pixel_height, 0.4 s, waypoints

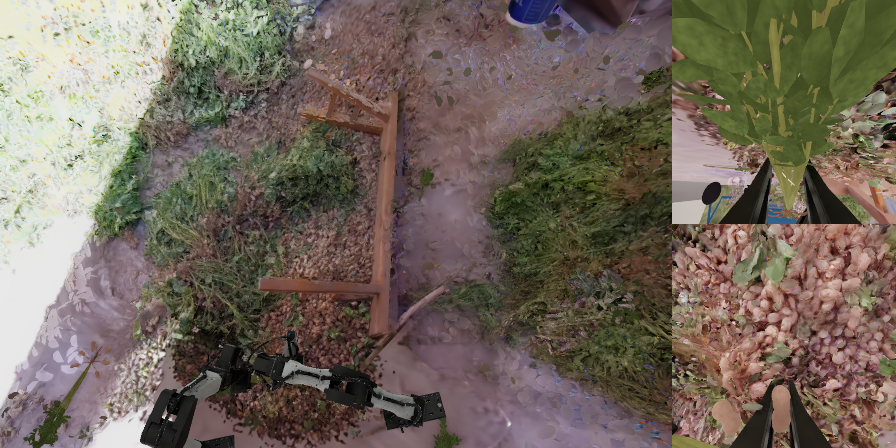R -160 1414 154, 7 93 37, 100 -4 -8, 12. L -307 1442 83, 42 91 0, -4 2 100, 31. Camera 1520, 0 89 45, 100 0 0

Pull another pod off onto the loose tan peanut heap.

R294352111502502500498 L254379078500501500469
